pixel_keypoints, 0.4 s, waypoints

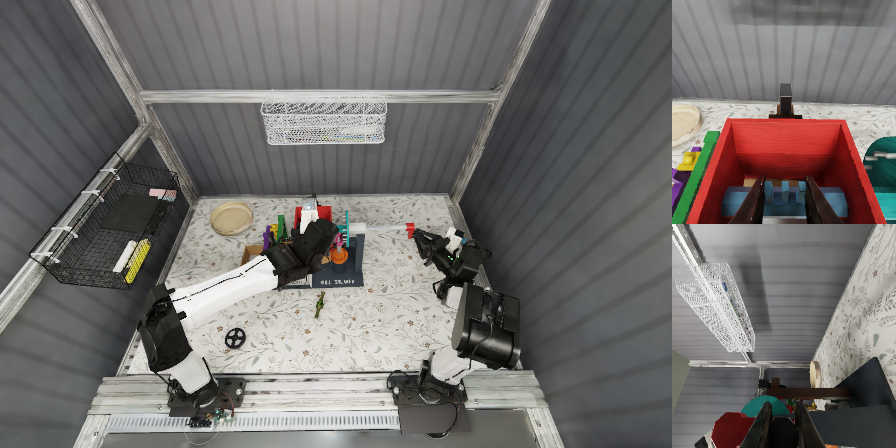R 256 31 863, -53 -66 53, 1 63 78, 16. L -67 -1 797, -3 -49 87, 100 -3 1, 26. Camera 894, -1 -63 -78

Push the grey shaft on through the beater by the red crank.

R609557499581512506580518492 L475535504481501504474501504
